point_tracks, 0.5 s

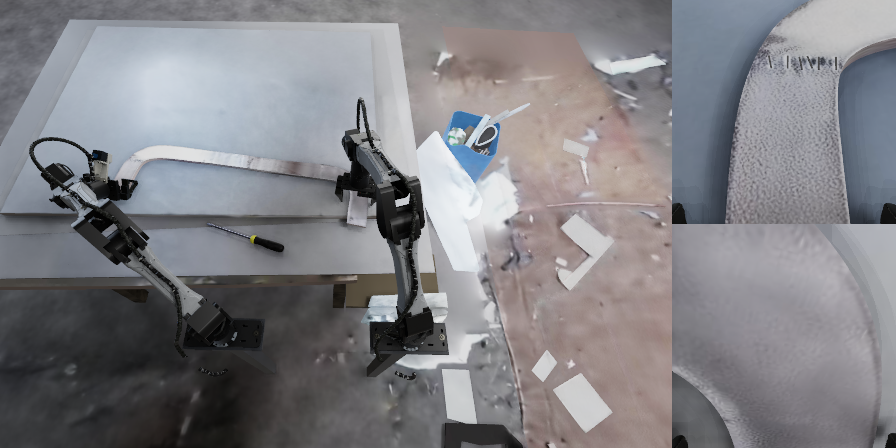R 66 -76 1124, -3 56 83, 99 14 -6, 93. L -697 -138 1138, 11 -36 92, 99 14 -6, 93. Camera 989, 2 -47 -88
0: (360.0, 174.9, 1.024)
1: (339.2, 197.8, 1.127)
2: (374.3, 202.8, 1.120)
10: (92.7, 191.8, 1.027)
11: (137.2, 183.9, 1.135)
12: (104.1, 179.1, 1.142)

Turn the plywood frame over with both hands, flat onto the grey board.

0: (361.1, 178.8, 1.040)
1: (340.3, 201.2, 1.142)
2: (375.0, 206.1, 1.136)
10: (97.8, 194.4, 1.045)
11: (141.0, 186.5, 1.153)
12: (108.2, 182.1, 1.160)
